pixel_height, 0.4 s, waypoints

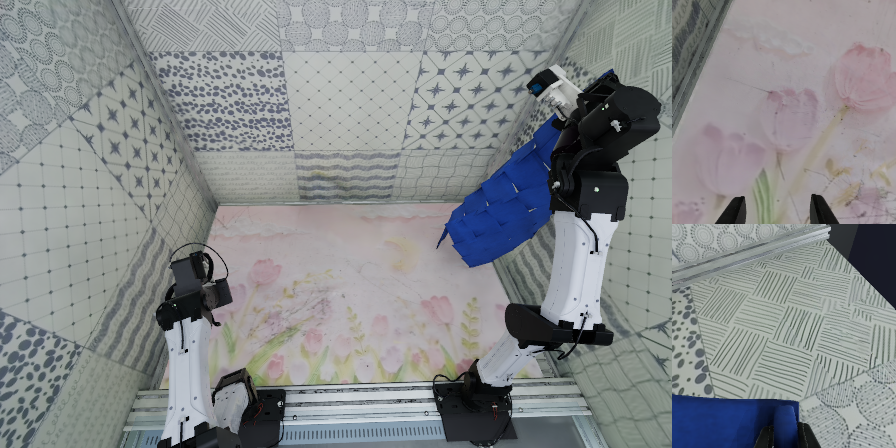R 491 215 511, 56 -28 78, 6 -92 -38, 11. L -329 703 331, -22 82 52, 93 1 38, 35. Camera 890, 1 77 64, 100 -1 0

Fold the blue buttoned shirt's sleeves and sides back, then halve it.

R605084673499500500489 L217291196512502496499
